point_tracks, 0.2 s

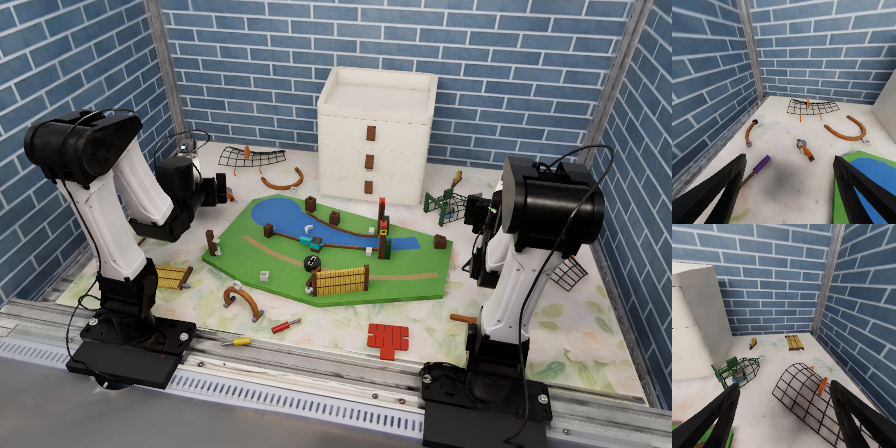R 344 -45 946, 36 -51 78, 93 17 -32, 92. L -313 -106 1070, -6 -45 89, 100 0 6, 92. Camera 704, 0 -79 -62
0: (500.1, 232.7, 0.852)
1: (476.8, 197.7, 0.964)
2: (534.3, 206.2, 0.929)
10: (187.8, 199.1, 0.963)
11: (224.3, 178.0, 1.073)
12: (175.0, 177.8, 1.066)

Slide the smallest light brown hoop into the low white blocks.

0: (500.2, 233.0, 0.852)
1: (476.3, 200.1, 0.966)
2: (533.7, 208.3, 0.931)
10: (187.3, 199.3, 0.962)
11: (224.3, 180.2, 1.074)
12: (175.1, 179.4, 1.067)
